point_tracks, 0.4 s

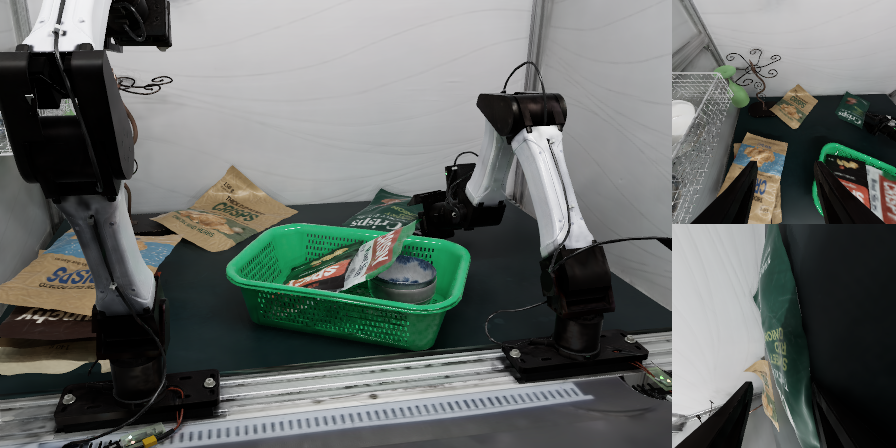R 181 -13 1354, -46 5 89, 19 98 5, 58. L -289 -265 877, -11 18 98, 99 -5 12, 56. Camera 507, 0 -93 -36
0: (448.3, 214.9, 1.248)
1: (412.1, 201.2, 1.353)
2: (418.5, 234.9, 1.356)
10: (120.1, -0.5, 0.760)
11: (166.6, 44.0, 0.882)
12: (113.9, 44.6, 0.873)

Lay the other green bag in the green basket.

0: (439.0, 212.6, 1.267)
1: (404.3, 201.1, 1.373)
2: (410.9, 234.4, 1.374)
10: (120.0, -0.7, 0.760)
11: (166.8, 43.8, 0.882)
12: (114.0, 44.5, 0.873)
